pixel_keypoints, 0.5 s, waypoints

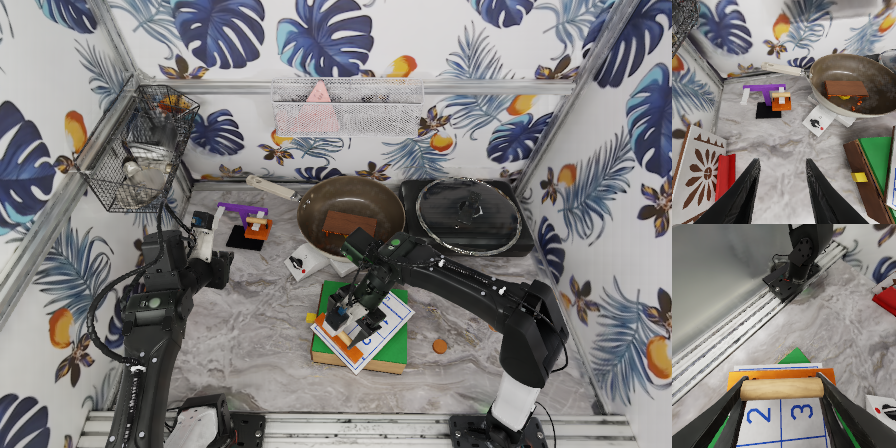R 9 229 750, -53 79 30, -69 -61 37, 68. L -252 66 763, 14 -27 95, 98 14 -11, 45. Camera 902, 1 -62 -78

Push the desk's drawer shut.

R533603523512676532496653513 L355579500397548501371542500
